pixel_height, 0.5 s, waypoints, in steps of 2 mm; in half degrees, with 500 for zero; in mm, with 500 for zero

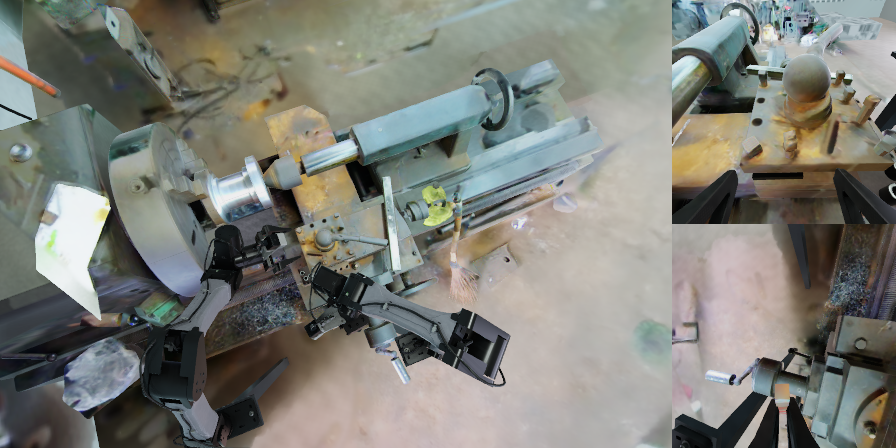R 8 946 -39, -16 91 -38, -51 26 82, 8. L -134 948 174, 88 35 33, 34 3 -94, 80. Camera 2098, -1 97 24, 100 1 0

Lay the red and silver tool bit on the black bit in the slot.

R327306613474543524492 L286254609516502498499
